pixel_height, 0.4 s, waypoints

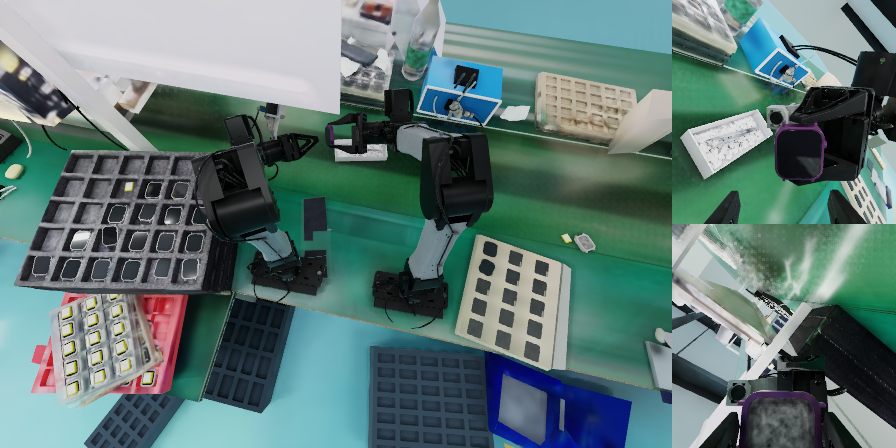R -8 605 487, -95 27 16, 4 61 -79, 55. L -70 605 469, 87 18 45, 42 -73 -53, 57. Camera 765, 0 94 35, 100 0 0

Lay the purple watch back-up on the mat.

R328142152519487496495 L287158177485506522501
